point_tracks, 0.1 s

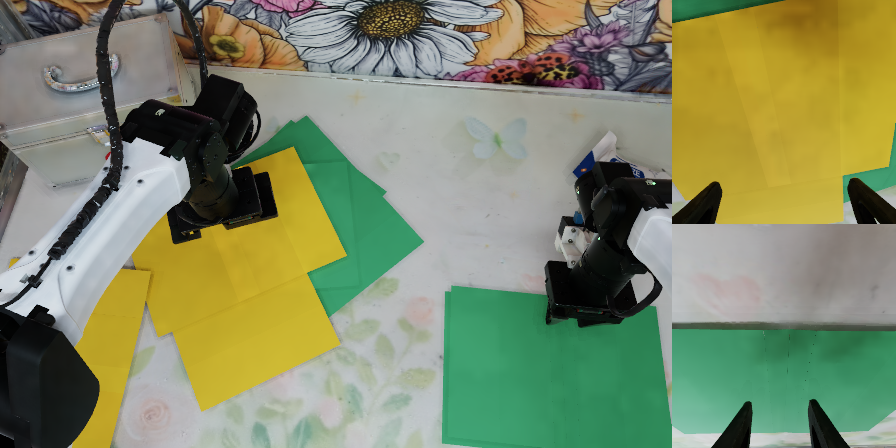R 316 129 737, -1 61 79, 100 8 -5, 40. L -145 -3 744, 3 33 94, 96 -26 6, 92. Camera 772, 0 -40 -92
0: (602.1, 271.3, 0.642)
1: (544.5, 316.5, 0.739)
2: (588.8, 320.4, 0.736)
10: (208.9, 188.3, 0.630)
11: (270.4, 211.6, 0.747)
12: (191.2, 232.6, 0.740)

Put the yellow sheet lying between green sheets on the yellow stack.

0: (625.0, 254.6, 0.592)
1: (559.5, 305.8, 0.688)
2: (607.1, 309.6, 0.686)
10: (202.3, 182.8, 0.644)
11: (260.1, 208.5, 0.763)
12: (182.9, 239.0, 0.745)
